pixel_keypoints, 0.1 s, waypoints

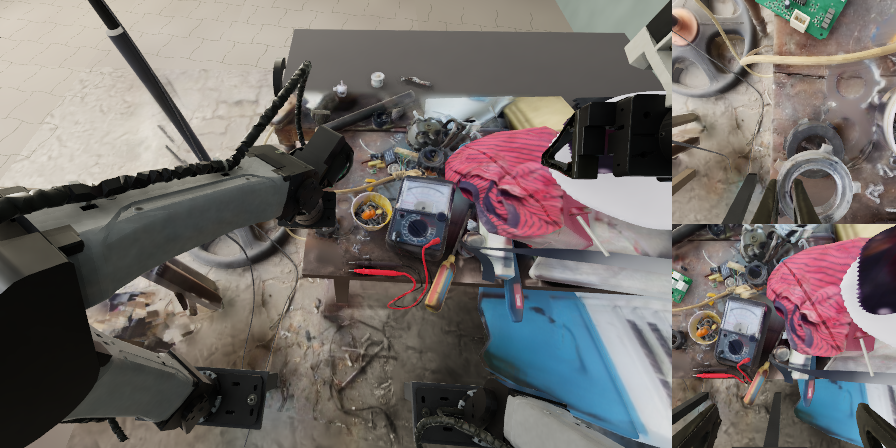R 287 -72 302, 5 -4 100, 100 3 -5, 93. L -51 -16 563, 0 12 99, 100 2 0, 12. Camera 564, -2 -46 -89

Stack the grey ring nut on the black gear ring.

R890348500704401500814403500 L465478483478491487469491487
